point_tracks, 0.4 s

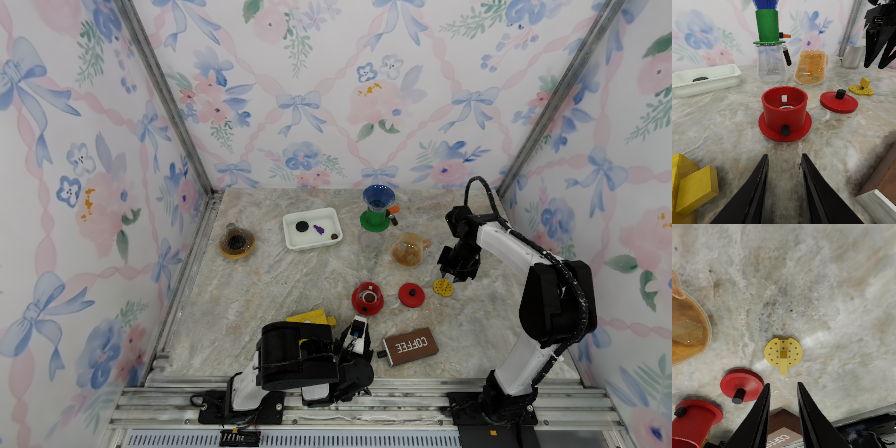R 338 157 908, -1 62 78, 87 40 -30, 28. L 66 286 853, 29 -58 76, 95 25 -18, 33. Camera 879, 1 -63 -78
0: (463.4, 254.6, 0.814)
1: (441.8, 273.0, 0.915)
2: (457.7, 280.4, 0.901)
10: (348.5, 366.2, 0.761)
11: (369.1, 329.1, 0.848)
12: (350.6, 323.3, 0.858)

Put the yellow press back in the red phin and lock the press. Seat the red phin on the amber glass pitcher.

0: (461.6, 257.4, 0.826)
1: (440.7, 275.3, 0.927)
2: (456.0, 282.4, 0.913)
10: (350.3, 361.0, 0.771)
11: (370.5, 324.8, 0.858)
12: (352.1, 319.1, 0.867)
